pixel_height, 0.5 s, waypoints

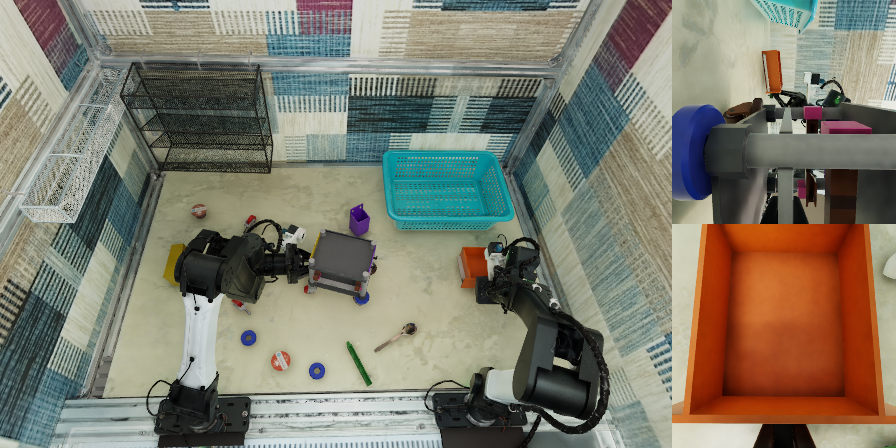R 402 944 459, 3 88 48, 100 -2 -3, 11. L -25 906 509, 100 2 5, 2 -100 2, 6. Camera 982, 1 82 57, 100 -1 0

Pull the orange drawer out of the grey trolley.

R482283027512493503489 L321262075500497501494
